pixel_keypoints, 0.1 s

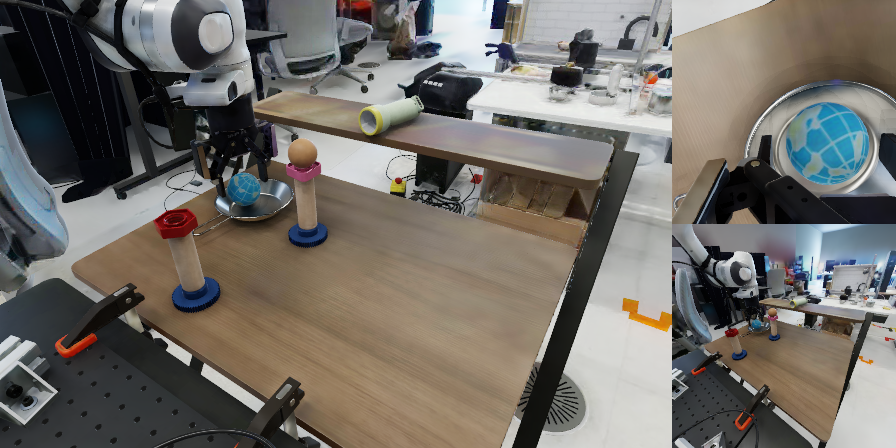R -165 -66 780, 4 84 55, 79 -36 50, 77. Camera 401, -4 -84 -55

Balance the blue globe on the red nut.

R397351504394455517422440492
